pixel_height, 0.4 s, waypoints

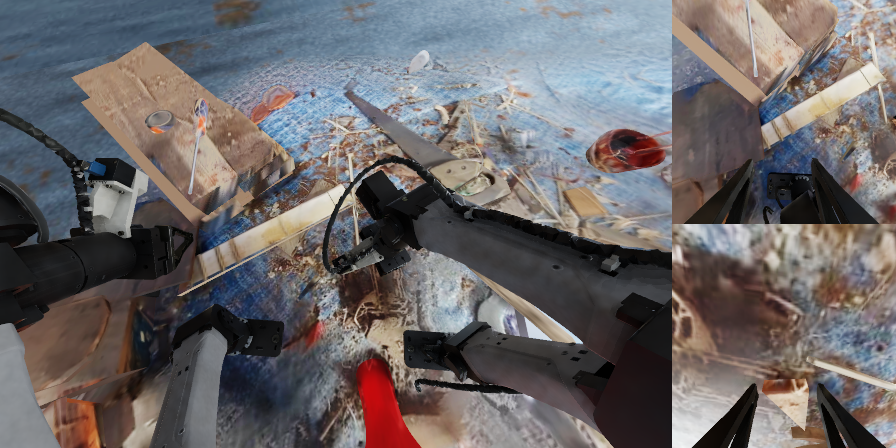R 77 532 130, -14 99 -3, -42 -3 91, 61. L -278 339 113, 0 86 51, 100 1 -2, 59. Camera 554, -3 93 37, 100 3 0

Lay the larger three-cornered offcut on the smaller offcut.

R375257016498500499496 L168239215500500500501
